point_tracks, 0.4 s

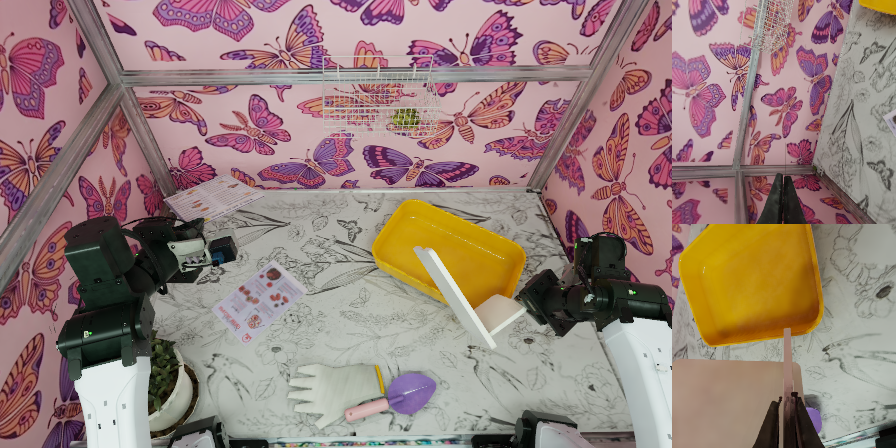R 363 152 760, -20 18 96, 59 81 -3, 8. L -227 1 642, 29 -52 80, 22 85 47, 0. Camera 911, 0 -62 -79
0: (570.5, 302.8, 0.645)
1: (518.1, 296.0, 0.761)
2: (526.8, 307.8, 0.760)
10: (148.7, 269.5, 0.545)
11: (200.2, 229.9, 0.647)
12: (195.4, 219.5, 0.637)

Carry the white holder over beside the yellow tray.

0: (565.7, 304.9, 0.655)
1: (514.6, 303.4, 0.769)
2: (520.8, 311.8, 0.768)
10: (148.7, 269.6, 0.545)
11: (200.1, 229.9, 0.647)
12: (195.4, 219.5, 0.637)
